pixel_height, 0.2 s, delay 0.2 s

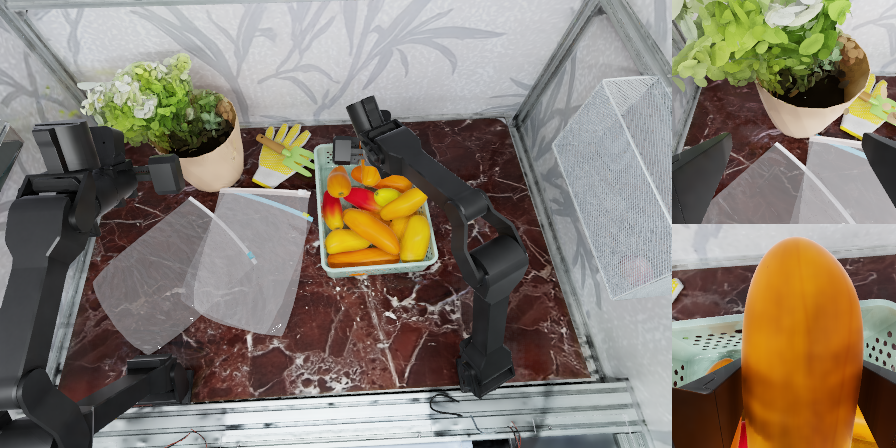R 85 713 533, 2 79 61, 100 0 -5, 57. L -349 549 379, -5 65 76, 100 -1 7, 86. Camera 834, 0 90 43, 100 0 0

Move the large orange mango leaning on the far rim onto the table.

R380135176501500500494 L141167285
